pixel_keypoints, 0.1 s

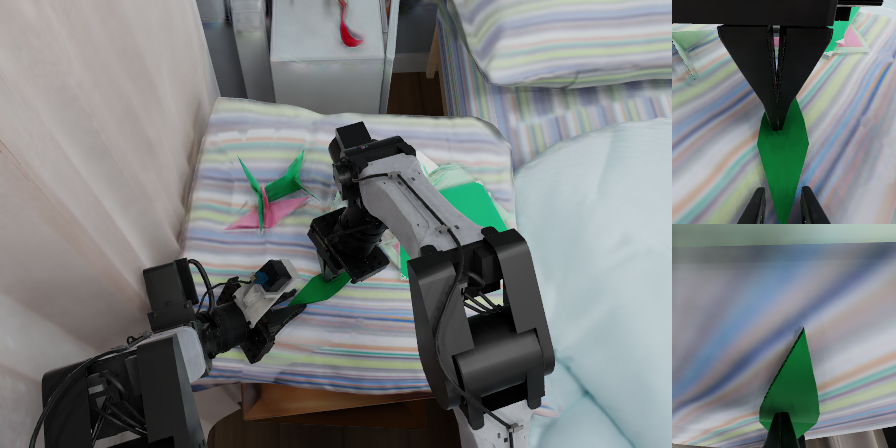R -9 74 828, -33 58 74, 57 75 -33, 0. L -61 110 812, 73 -20 66, 54 76 -37, 24. Camera 793, 0 -44 -90

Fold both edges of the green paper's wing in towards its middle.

R525512510492573510502593508 L385657500464633501450600499
